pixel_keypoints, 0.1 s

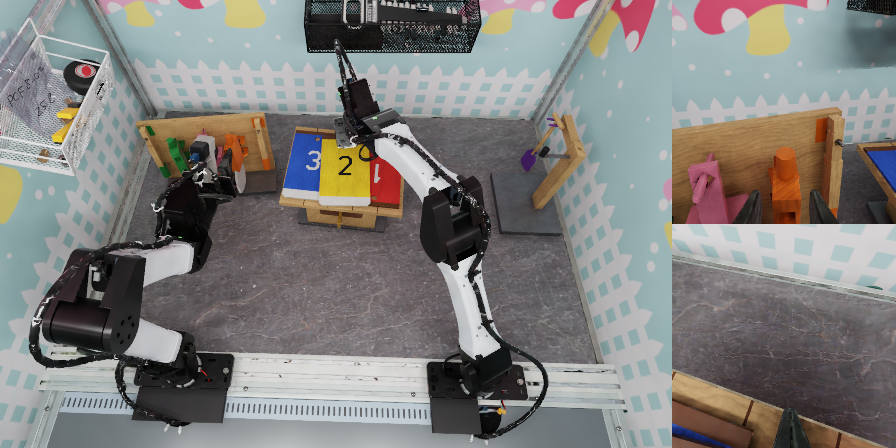R 35 -234 1018, -16 -22 96, 98 -18 12, 0. L -247 -153 891, 16 -86 48, 99 15 -7, 29. Camera 922, 0 -48 -87

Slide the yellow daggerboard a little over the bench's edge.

R522375496509384499517382499 L370463500399397500375393500
